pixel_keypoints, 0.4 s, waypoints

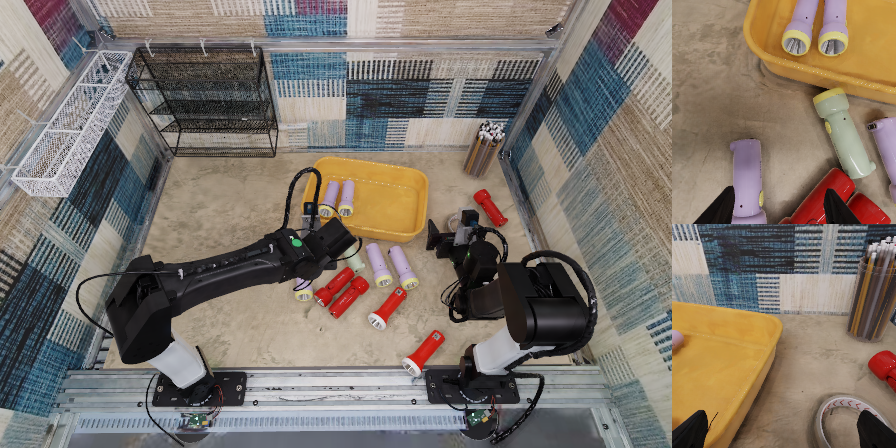R 291 -3 936, -9 -74 67, 100 -6 6, 93. L -49 61 867, 1 -9 100, 100 -3 -1, 57. Camera 892, -1 -56 -83

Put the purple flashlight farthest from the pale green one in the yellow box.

R627554500 L464591538482570537448576529
